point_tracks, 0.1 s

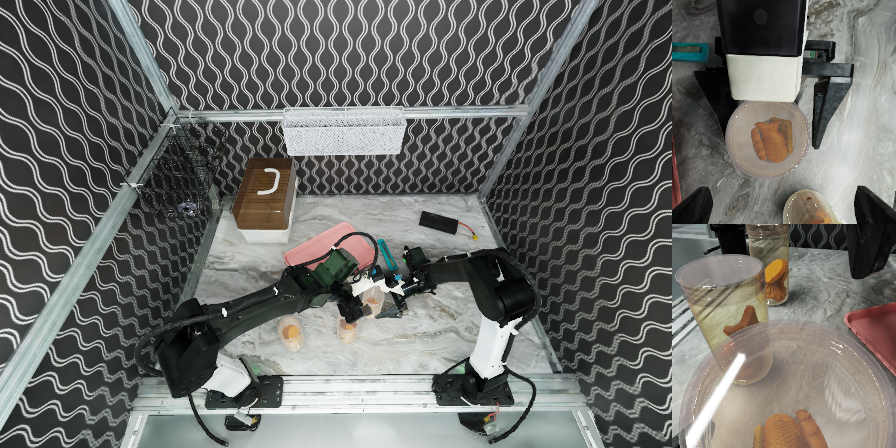R 116 242 864, -91 41 8, -27 -73 62, 87. L 74 208 786, 60 34 72, 32 73 -61, 84. Camera 893, -1 -63 -78
0: (409.8, 287.1, 0.854)
1: (380.1, 318.7, 0.831)
2: (367.7, 287.3, 0.897)
10: (336.9, 290.9, 0.699)
11: (369.8, 315.5, 0.754)
12: (355.8, 282.4, 0.818)

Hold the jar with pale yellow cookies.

0: (408.3, 288.0, 0.862)
1: (378.1, 318.3, 0.835)
2: (366.1, 286.9, 0.898)
10: (346.3, 288.5, 0.720)
11: (378.2, 310.8, 0.777)
12: (363.7, 279.5, 0.838)
